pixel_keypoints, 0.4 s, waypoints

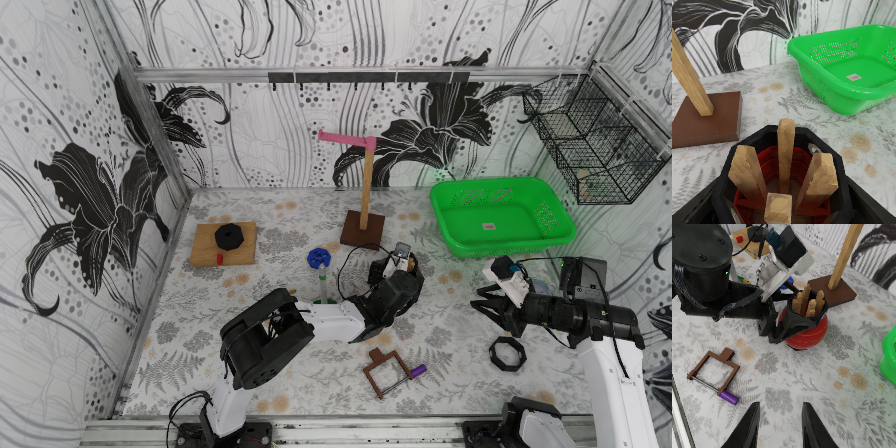R 294 152 750, -65 -3 76, 61 -61 50, 32. L 160 110 929, 36 -43 83, 92 29 -24, 78. Camera 919, 0 -63 -78

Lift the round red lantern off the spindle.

R708630500638628498650597502 L552608501579573503545556499
